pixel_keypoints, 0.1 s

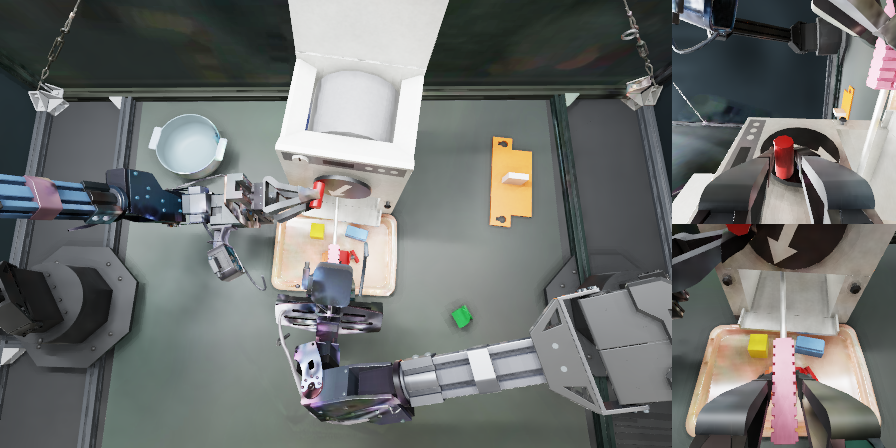R -5 70 616, 6 -61 79, 100 7 -3, 18. L -33 -38 557, 99 -4 -9, 10 21 97, 16. Camera 703, -1 -22 -98

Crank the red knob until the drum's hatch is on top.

R491657500490565500504565501 L401465489482460466480454493
